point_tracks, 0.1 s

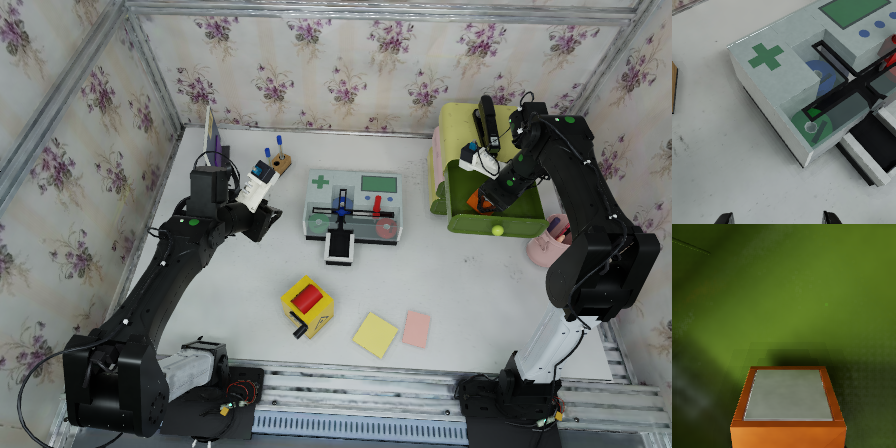R 331 -47 865, -17 42 89, 72 -57 41, 34. L -139 -31 847, 49 -18 85, 78 53 -33, 40. Camera 885, 1 -54 -84
0: (519.6, 173.2, 0.758)
1: (480.5, 209.4, 0.854)
2: (494.3, 196.0, 0.875)
10: (230.6, 219.0, 0.744)
11: (281.1, 216.7, 0.837)
12: (260.7, 202.3, 0.857)

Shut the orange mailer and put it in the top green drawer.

0: (522.0, 175.1, 0.755)
1: (489.2, 207.8, 0.858)
2: (494.4, 202.7, 0.866)
10: (230.5, 218.9, 0.745)
11: (281.1, 216.6, 0.837)
12: (260.8, 202.1, 0.857)
